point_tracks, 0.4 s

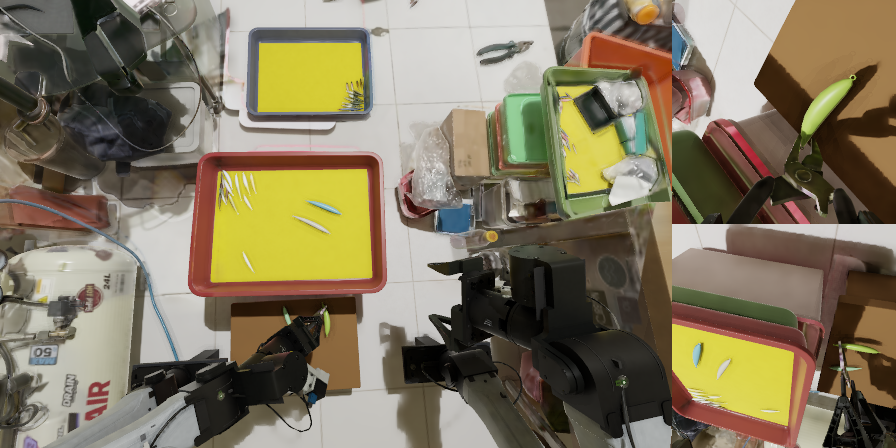R 173 119 503, -46 -6 88, 6 99 9, 92. L -60 227 632, 47 -18 86, -65 59 48, 62. Camera 912, 3 -17 -98
0: (502.4, 315.7, 0.397)
1: (434.5, 260.9, 0.498)
2: (436.1, 323.4, 0.508)
10: (272.3, 359.6, 0.529)
11: (297.6, 335.2, 0.652)
12: (320.4, 319.4, 0.613)

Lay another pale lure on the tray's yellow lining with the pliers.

0: (502.4, 315.7, 0.397)
1: (434.5, 260.9, 0.497)
2: (436.1, 323.3, 0.508)
10: (251.3, 374.3, 0.459)
11: (284.5, 343.6, 0.581)
12: (307.8, 326.4, 0.544)
